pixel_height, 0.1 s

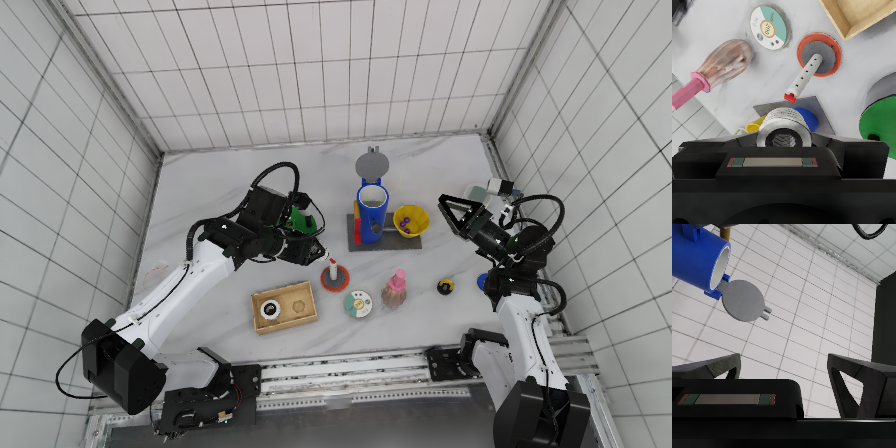R 217 635 417, -73 -10 67, -24 -88 -40, 82. L -68 731 359, 60 77 23, -76 46 47, 50. Camera 933, -2 86 50, 100 2 0

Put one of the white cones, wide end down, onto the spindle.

R447195305484501525501 L332219272505501457493
